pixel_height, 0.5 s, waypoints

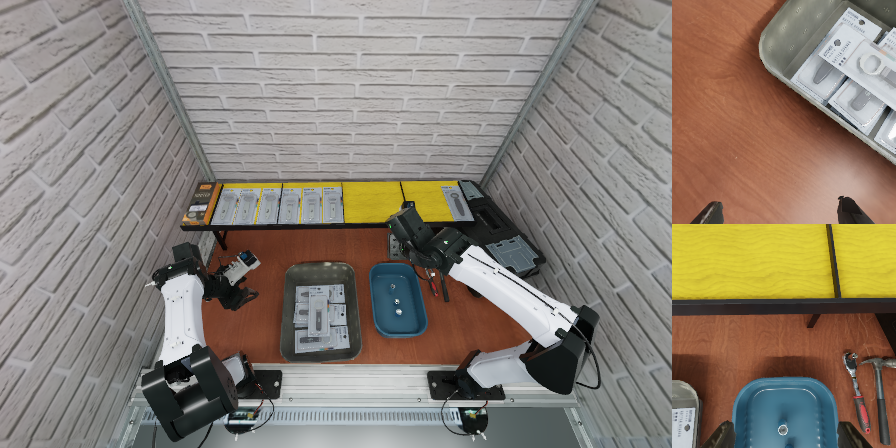R 194 630 441, 3 74 67, 100 -4 1, 60. L -247 724 347, 45 81 37, 64 -1 -77, 59. Camera 886, 1 78 63, 100 -1 0

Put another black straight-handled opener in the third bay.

R376259222496497504499 L248287161500500500499
